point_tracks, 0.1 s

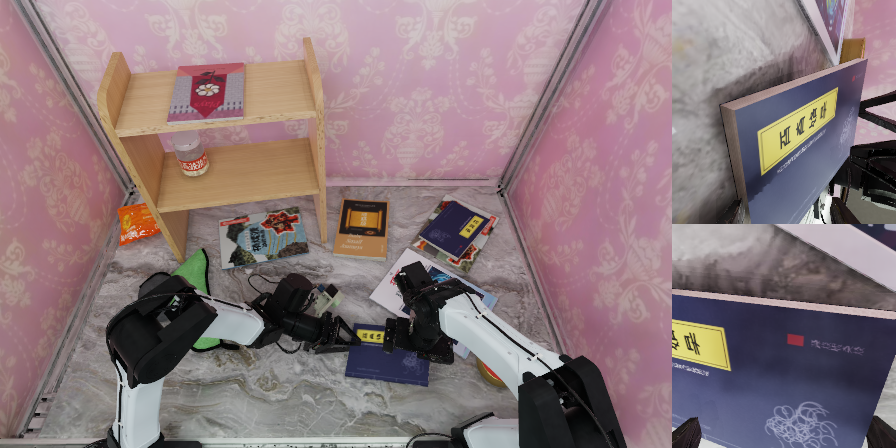R 159 274 833, -9 62 78, 98 19 -4, 89. L 32 267 874, 88 40 25, 43 -48 -76, 49. Camera 877, 0 -63 -78
0: (425.8, 329.9, 0.740)
1: (385.5, 347.8, 0.835)
2: (436.1, 358.3, 0.831)
10: (301.7, 325.9, 0.843)
11: (357.8, 340.0, 0.847)
12: (343.4, 347.6, 0.900)

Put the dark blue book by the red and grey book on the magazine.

0: (419.2, 309.1, 0.755)
1: (374.4, 326.0, 0.846)
2: (422.3, 334.9, 0.857)
10: (302.6, 318.8, 0.860)
11: (357.4, 334.2, 0.861)
12: (343.2, 341.7, 0.915)
